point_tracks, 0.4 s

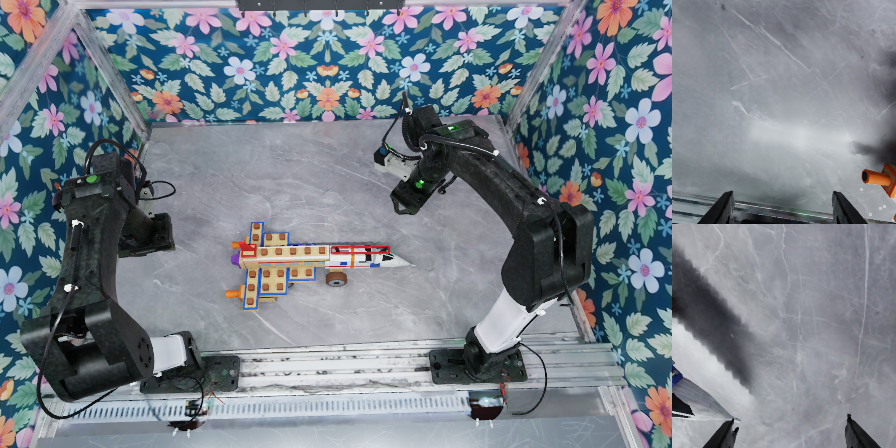R 161 -55 856, -17 36 92, 62 -69 38, 64. L -372 51 788, -4 39 92, 98 -16 12, 54. Camera 877, 1 -51 -86
0: (427.4, 174.4, 0.746)
1: (396.6, 212.1, 0.840)
2: (416.7, 187.5, 0.872)
10: (131.6, 225.8, 0.677)
11: (176.0, 245.2, 0.792)
12: (139.2, 251.3, 0.783)

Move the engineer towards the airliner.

0: (446.4, 156.9, 0.753)
1: (412.6, 187.5, 0.860)
2: (442.4, 171.3, 0.877)
10: (131.6, 225.9, 0.677)
11: (175.8, 245.2, 0.792)
12: (139.5, 251.2, 0.783)
